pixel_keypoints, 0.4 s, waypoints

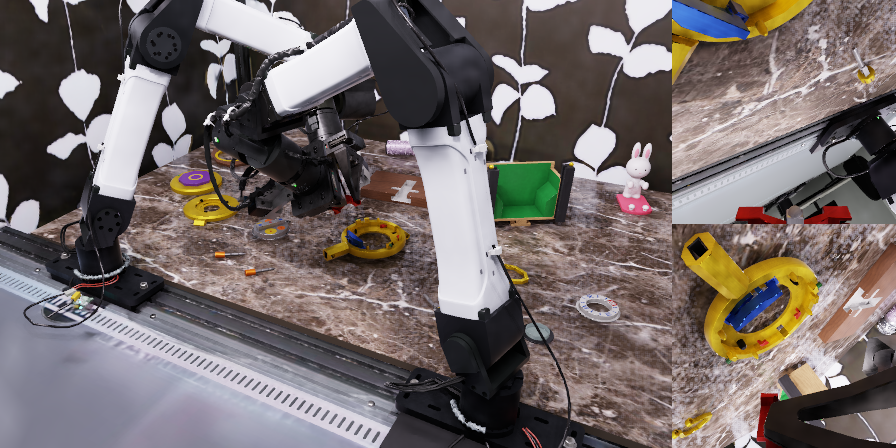R 4 -40 909, 51 30 81, -15 -89 43, 13. L 10 -41 925, 24 93 -27, 85 -34 -41, 38. Camera 527, -1 -88 -48

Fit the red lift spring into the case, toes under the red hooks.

R459417501503469504502452498 L488359500527448496487474504
